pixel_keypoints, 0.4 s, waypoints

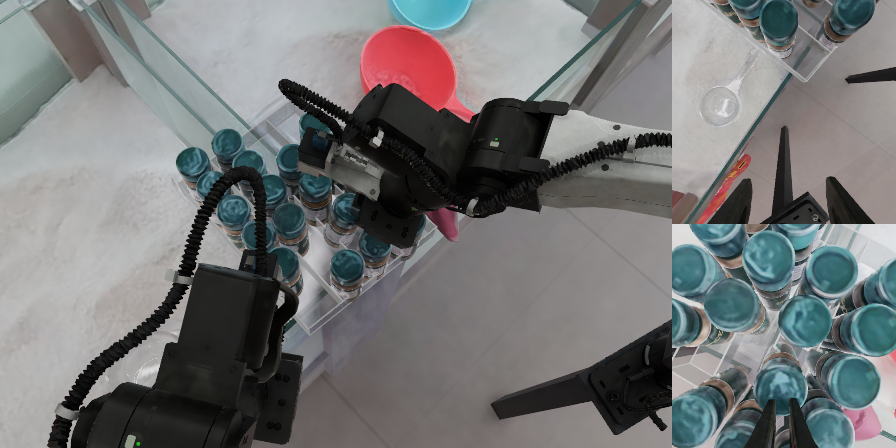R 29 -20 697, -43 15 89, 34 -88 32, 10. L -78 141 569, 5 8 100, 98 16 -6, 51. Camera 771, 0 -35 -94

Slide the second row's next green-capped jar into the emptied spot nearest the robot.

R574438499514488500521458498 L387765500456735500378714500
